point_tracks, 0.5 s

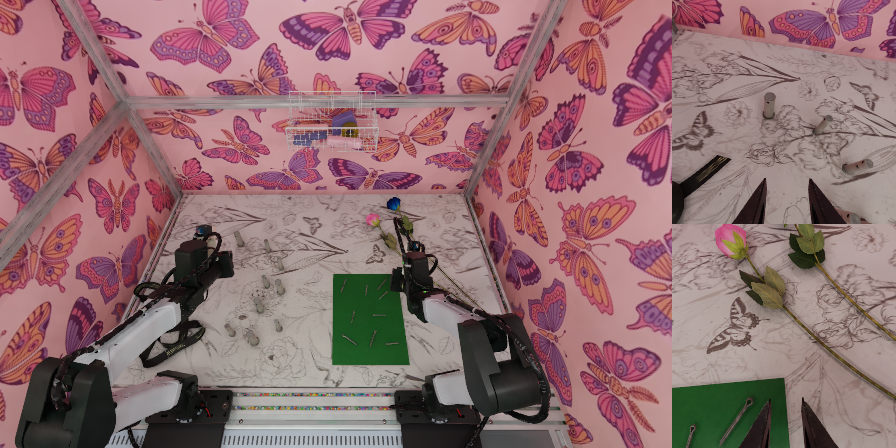R 204 149 930, 0 -14 99, 99 11 1, 22. L -317 88 872, 6 -30 95, 99 -11 -10, 30. Camera 882, -1 -63 -78
0: (412.6, 286.1, 0.811)
1: (396.2, 272.0, 0.929)
2: (409.8, 273.6, 0.930)
10: (205.8, 273.8, 0.758)
11: (233.5, 253.8, 0.870)
12: (217.0, 255.5, 0.874)

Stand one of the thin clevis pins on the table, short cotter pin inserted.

0: (393.8, 285.0, 0.793)
1: (380.7, 282.8, 0.912)
2: (394.1, 285.4, 0.910)
10: (214.3, 275.2, 0.716)
11: (241.7, 264.8, 0.835)
12: (224.9, 270.4, 0.836)
